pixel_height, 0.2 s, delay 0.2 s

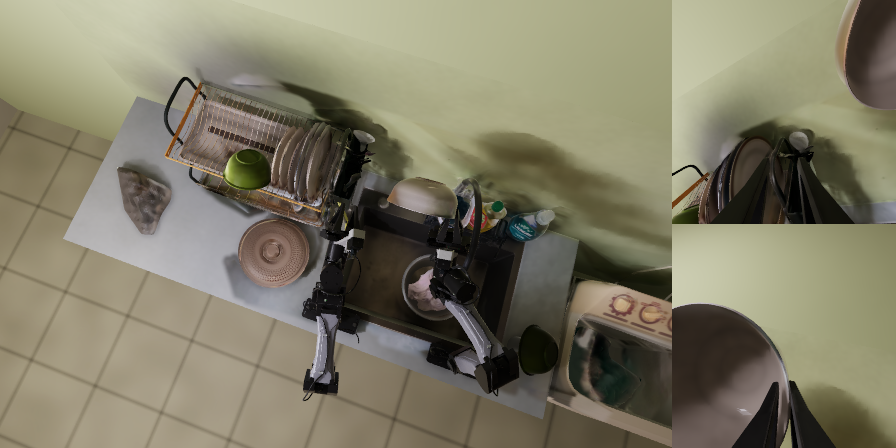R 283 974 249, -2 -73 68, 94 -25 -24, 12. L 34 1055 283, 25 -28 93, 91 39 -13, 32. Camera 1535, 0 97 22, 100 0 0

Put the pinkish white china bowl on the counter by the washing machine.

R513226574477520535488 L316214414526459527501
